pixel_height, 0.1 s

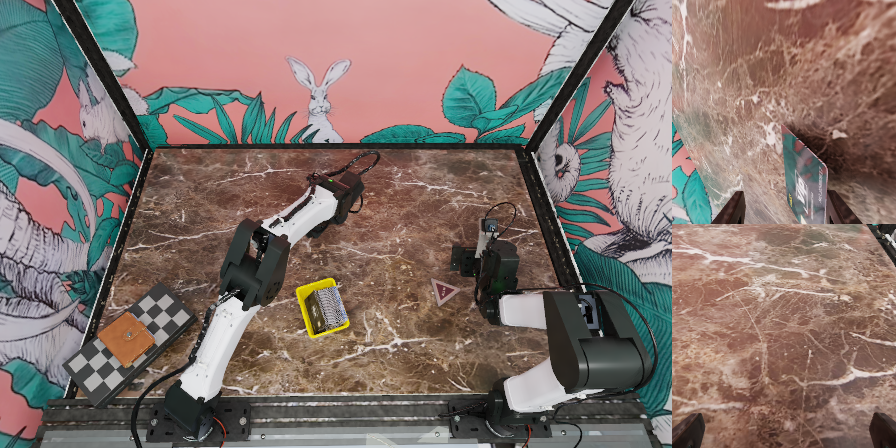R 361 843 477, 13 50 86, 99 -11 -8, 95. L -98 852 565, -58 71 39, 57 70 -43, 47. Camera 893, 1 84 54, 100 -1 0

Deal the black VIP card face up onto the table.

R477246050 L295217042500499500501
